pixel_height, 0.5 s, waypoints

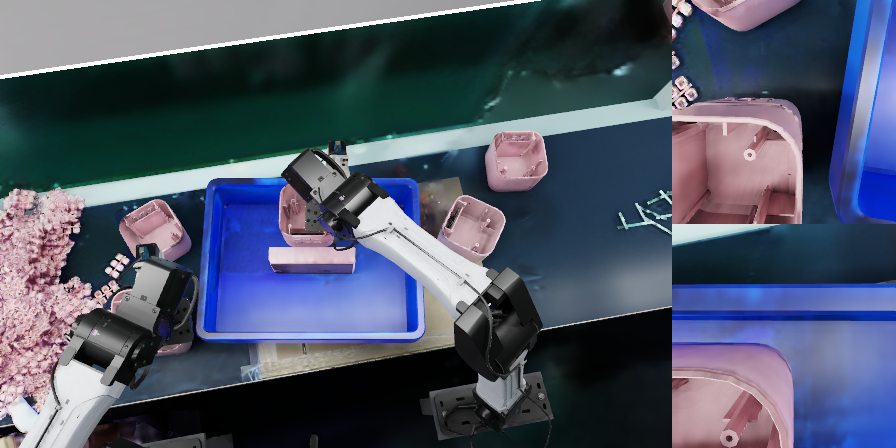R -3 925 329, -6 94 33, 100 6 0, 3. L -271 878 139, -13 94 30, 99 9 14, 27. Camera 1051, 0 95 31, 100 0 0

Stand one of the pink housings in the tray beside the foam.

R336221078500501500497 L174317132502502499499
